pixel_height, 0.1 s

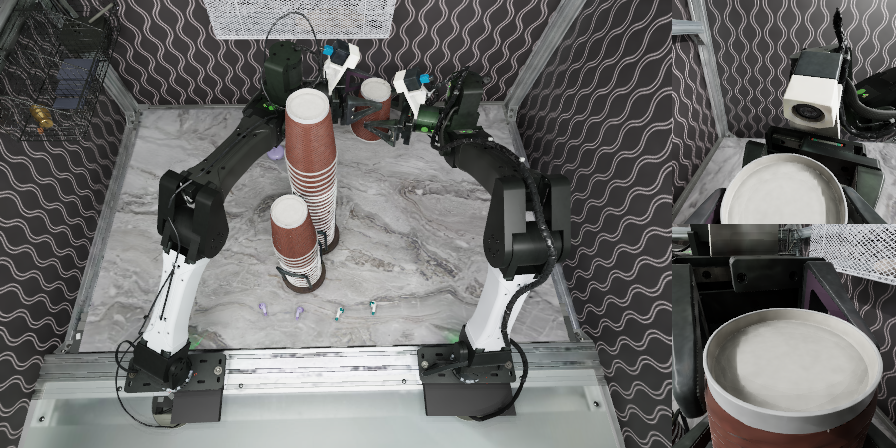R 83 581 542, -96 9 27, 28 1 96, 76. L 78 533 544, 100 4 7, 7 -2 -100, 65. Camera 830, 0 90 43, 100 0 0

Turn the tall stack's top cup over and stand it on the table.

R375113248499498500514 L374093297500500500498
